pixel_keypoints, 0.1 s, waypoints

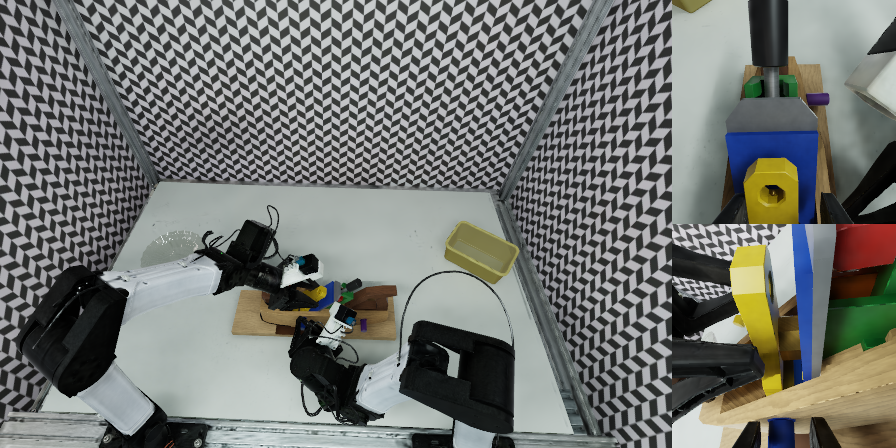R -68 222 788, -33 -46 82, 68 48 55, 29. L -51 158 788, 81 39 44, -2 77 -64, 41. Camera 817, 1 -65 -76

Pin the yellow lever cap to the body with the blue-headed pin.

R486714496460644494478656499 L429580507475627507477586512
